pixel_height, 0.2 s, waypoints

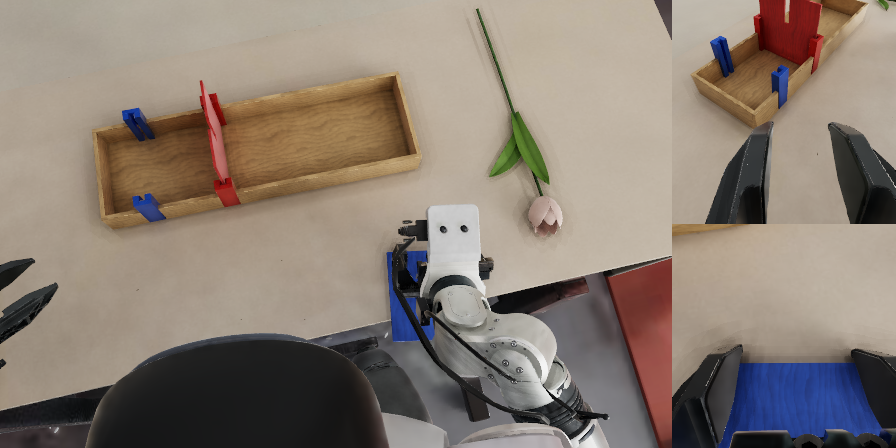R 111 671 171, -5 77 64, 100 1 6, 66. L -288 558 112, 63 38 68, 74 -1 -68, 31. Camera 682, 0 96 29, 100 0 0

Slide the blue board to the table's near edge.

R435245019497498503499 L034279124500500500501
